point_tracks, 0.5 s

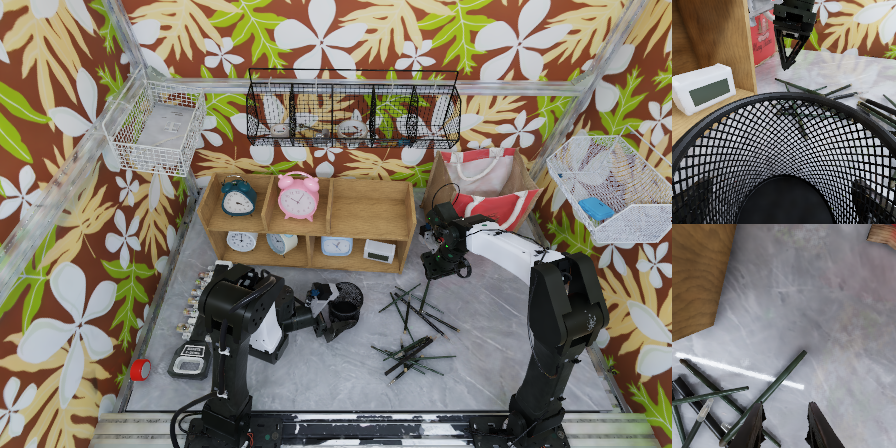R 269 137 950, -6 51 86, 95 -22 20, 31. L 21 212 895, 91 -14 38, 36 71 -60, 93. Camera 872, 1 -64 -77
0: (448.9, 254.9, 0.847)
1: (425.5, 276.2, 0.945)
2: (442.3, 271.4, 0.955)
10: (299.8, 317.4, 0.850)
11: (352.6, 325.6, 0.861)
12: (336.2, 288.0, 0.929)

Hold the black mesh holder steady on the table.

0: (448.9, 254.9, 0.847)
1: (425.6, 276.1, 0.945)
2: (442.1, 271.5, 0.955)
10: (299.7, 317.6, 0.851)
11: (351.6, 324.0, 0.865)
12: (337.3, 290.4, 0.926)
